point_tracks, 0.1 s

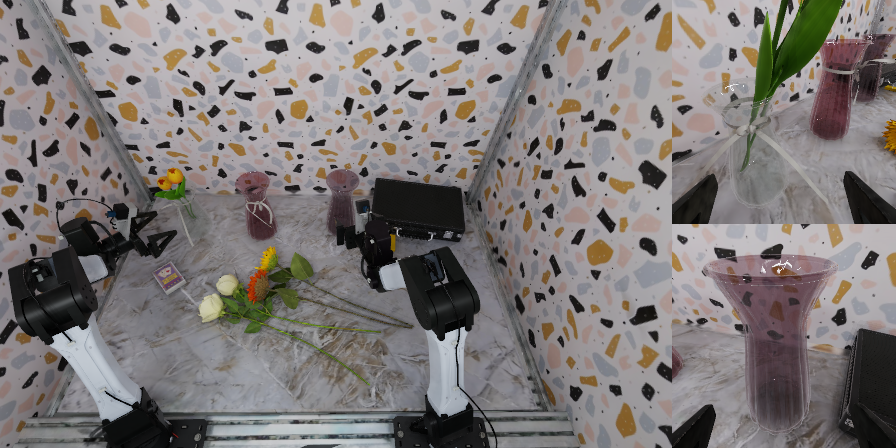R 51 -17 1003, -30 -60 75, 95 -22 21, 98. L -488 0 967, 67 -49 56, 74 52 -43, 97. Camera 888, 2 -65 -76
0: (368.8, 244.7, 0.914)
1: (334.3, 222.7, 0.991)
2: (372.5, 213.9, 1.015)
10: (118.7, 246.7, 0.900)
11: (173.5, 235.3, 0.943)
12: (151.7, 213.5, 0.992)

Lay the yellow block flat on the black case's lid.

0: (376.7, 246.0, 0.896)
1: (351.0, 224.6, 0.991)
2: (376.9, 221.5, 1.004)
10: (118.7, 246.7, 0.900)
11: (173.6, 235.4, 0.942)
12: (151.6, 213.4, 0.993)
